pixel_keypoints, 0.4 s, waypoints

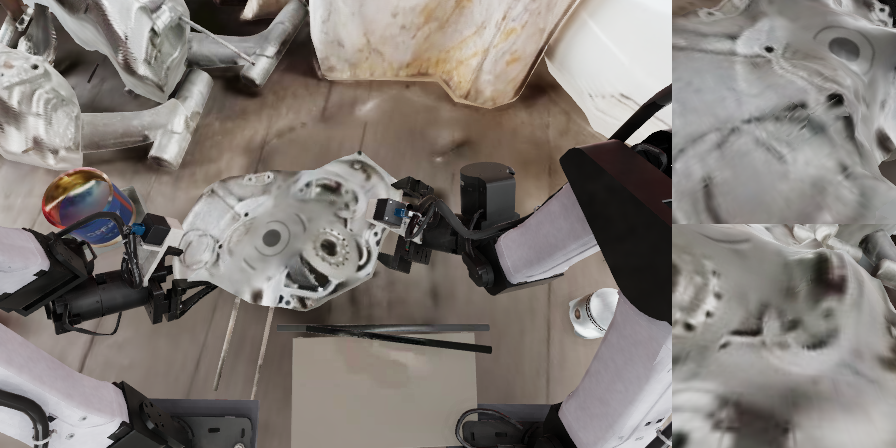R 64 -4 667, -79 -15 59, 24 -97 8, 92. L -204 72 647, 78 -16 61, 57 57 -58, 59. Camera 684, 0 -37 -93

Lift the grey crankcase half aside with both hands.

R601516499520558481532453487 L296605499390592478373547483
